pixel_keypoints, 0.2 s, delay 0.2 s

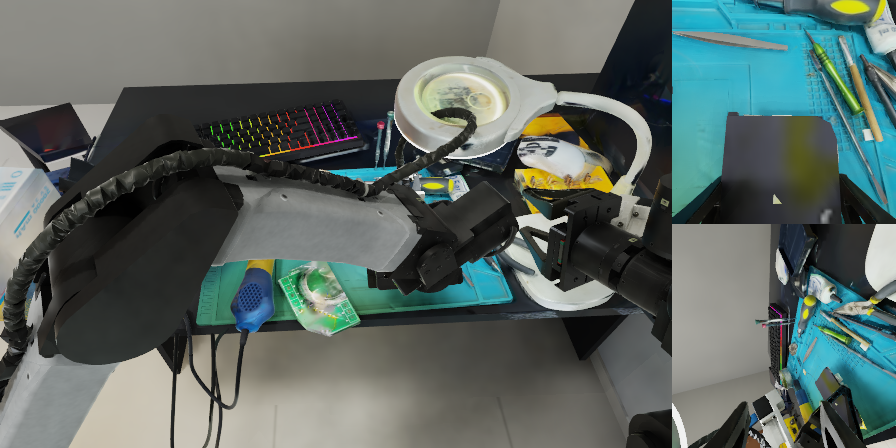R 239 -13 540, -36 -41 84, 13 87 48, 51. L 103 52 638, 5 6 100, 100 -8 -4, 79. Camera 551, 0 -67 -74

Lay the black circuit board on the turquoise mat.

R781554500696443498691523502 L579559545587547547527560526
